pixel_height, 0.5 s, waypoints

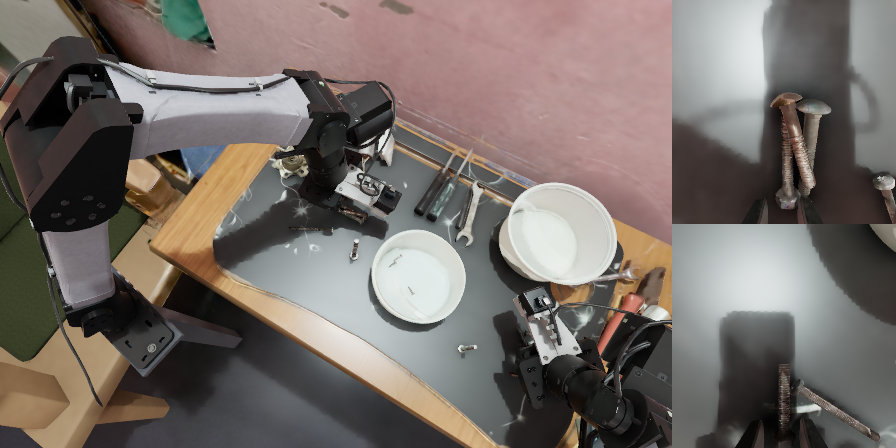R 298 604 17, 3 94 35, 95 -14 29, 23. L 1 604 271, 13 99 -6, -45 1 -89, 19. Camera 619, 0 94 35, 100 0 0

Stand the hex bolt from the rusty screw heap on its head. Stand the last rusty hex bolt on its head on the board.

R531351013499500500485 L338201012499500501486
